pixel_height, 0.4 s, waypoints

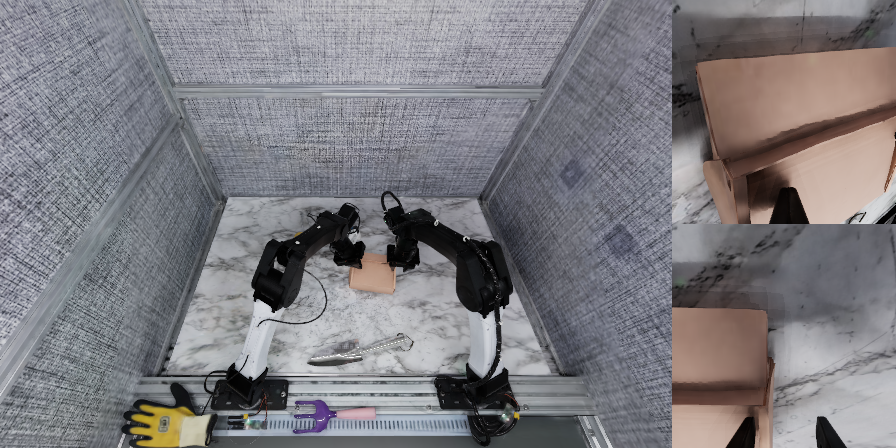R 213 834 489, 0 100 -2, 99 0 -13, 36. L 80 834 500, 49 87 -9, 86 -50 -13, 0. Camera 881, 0 77 64, 100 0 0

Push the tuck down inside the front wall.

R400269048500500500501 L359266046500500501500
